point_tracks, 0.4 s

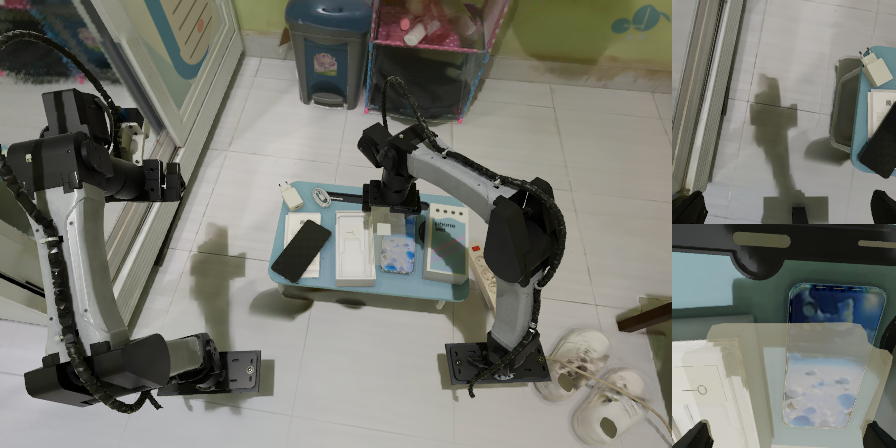R 121 -25 869, -1 46 89, 100 6 -1, 84. L -322 -67 656, -1 0 100, 100 -3 1, 93. Camera 1061, 0 -48 -87
0: (395.5, 185.0, 0.762)
1: (365.4, 211.8, 0.870)
2: (409.7, 214.5, 0.868)
10: (114.8, 178.0, 0.536)
11: (186.4, 185.6, 0.657)
12: (122.1, 187.2, 0.656)

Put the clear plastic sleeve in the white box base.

0: (375.2, 191.7, 0.770)
1: (349.2, 219.5, 0.877)
2: (392.5, 220.7, 0.874)
